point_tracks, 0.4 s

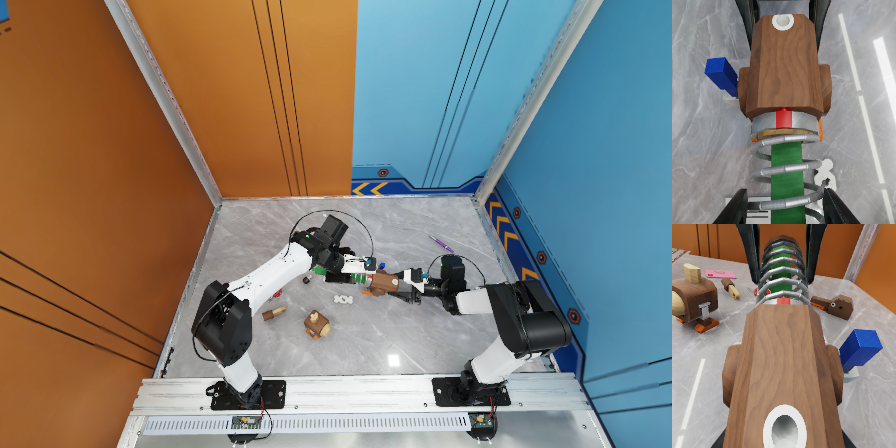R 177 192 871, -96 -1 29, 15 -87 47, 52. L 52 151 834, 55 45 70, -17 89 -43, 47. Camera 892, -2 -63 -78
0: (432.2, 287.8, 0.836)
1: (391.4, 296.0, 0.854)
2: (392.8, 273.8, 0.888)
10: (330.8, 260.0, 0.750)
11: (351.8, 284.9, 0.820)
12: (354.8, 263.5, 0.849)

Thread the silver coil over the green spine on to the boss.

0: (432.4, 287.9, 0.835)
1: (391.8, 289.8, 0.862)
2: (392.4, 279.9, 0.877)
10: (331.2, 259.9, 0.750)
11: (351.7, 289.6, 0.813)
12: (355.9, 259.6, 0.854)
